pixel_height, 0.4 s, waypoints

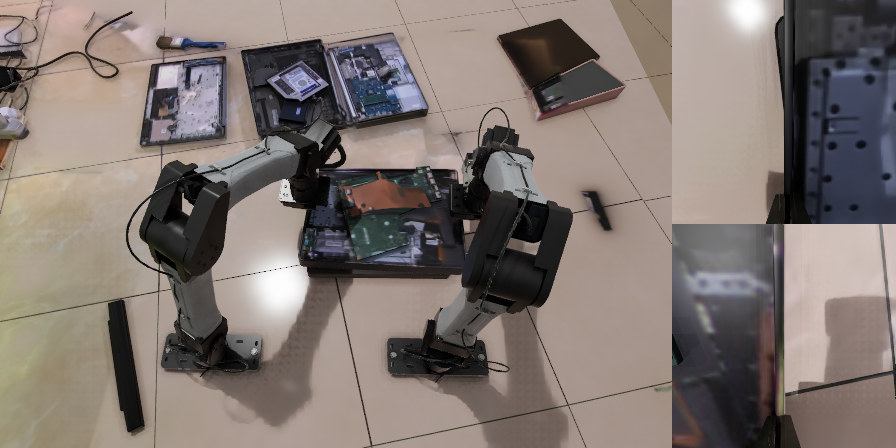R 276 782 441, -2 99 14, 100 3 -10, 5. L -76 781 470, 0 99 14, 99 2 -11, 5. Camera 847, -1 88 47, 100 1 0

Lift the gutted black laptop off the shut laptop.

R467207092503501498495 L308197092502501498495
